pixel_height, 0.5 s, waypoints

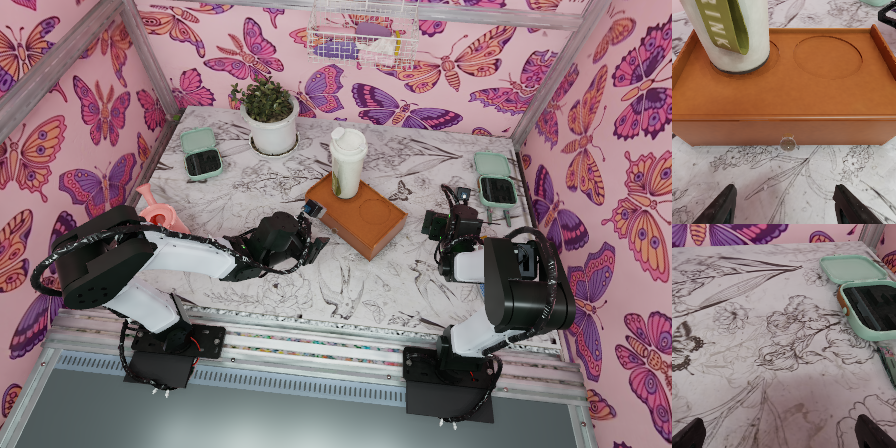R 322 783 516, 23 48 85, 97 -5 -23, 91. L -28 760 446, 58 52 62, 73 1 -69, 59. Camera 851, 2 85 53, 100 -3 0

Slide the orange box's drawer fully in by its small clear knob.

R450216069 L317232095501500499501
